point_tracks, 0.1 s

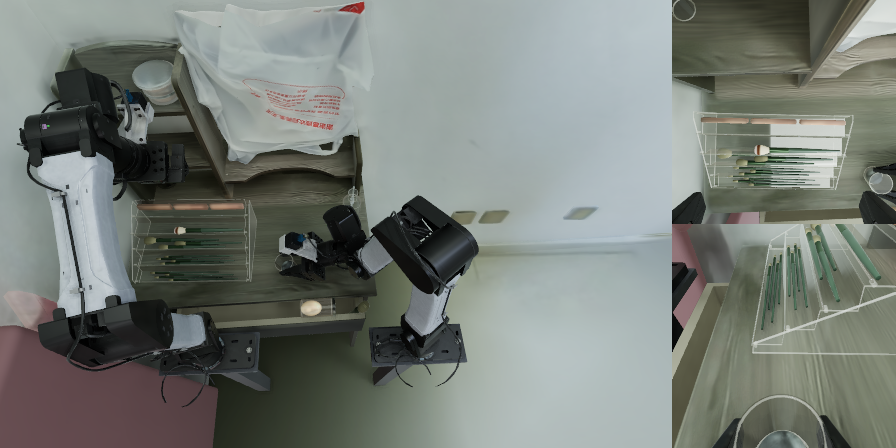R -120 93 878, -92 23 33, -5 -88 48, 46. L -329 -99 685, -2 3 100, 100 -4 2, 95. Camera 858, 1 -48 -88
0: (331.4, 252.9, 0.839)
1: (285.1, 276.3, 0.863)
2: (285.6, 250.7, 0.894)
10: (122.2, 157.1, 0.565)
11: (189.6, 169.5, 0.686)
12: (127.3, 171.8, 0.684)

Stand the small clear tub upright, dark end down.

0: (330.8, 254.0, 0.841)
1: (285.1, 277.0, 0.867)
2: (285.7, 252.4, 0.897)
10: (122.2, 157.1, 0.565)
11: (189.6, 169.5, 0.686)
12: (127.3, 171.7, 0.684)
